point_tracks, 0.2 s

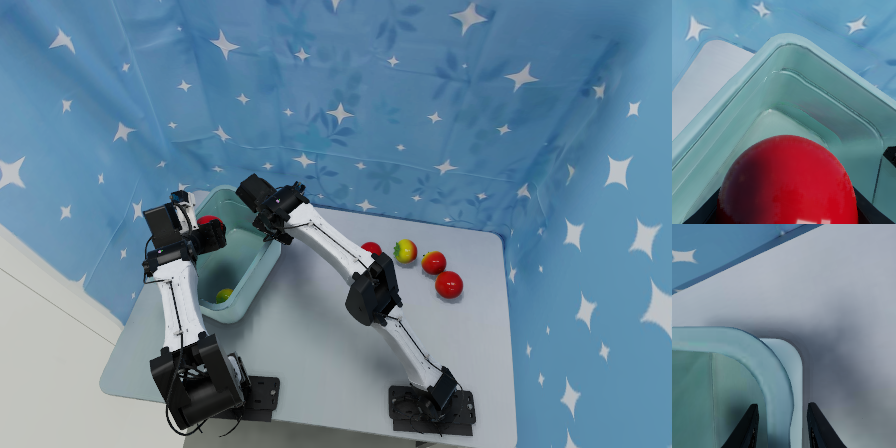R -150 13 981, -13 15 98, 87 50 3, 36. L -309 18 923, 8 -23 97, 96 -24 -13, 67. Camera 971, 3 -57 -82
0: (277.1, 221.7, 0.864)
1: (269.1, 223.5, 0.980)
2: (287.8, 234.2, 0.982)
10: (187.3, 245.6, 0.807)
11: (226.1, 227.3, 0.917)
12: (193.6, 235.7, 0.929)

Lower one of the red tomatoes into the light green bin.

0: (277.4, 221.5, 0.861)
1: (272.6, 224.9, 0.978)
2: (284.6, 231.8, 0.980)
10: (203.3, 252.6, 0.870)
11: (229.4, 236.6, 0.984)
12: (213.2, 241.2, 0.989)
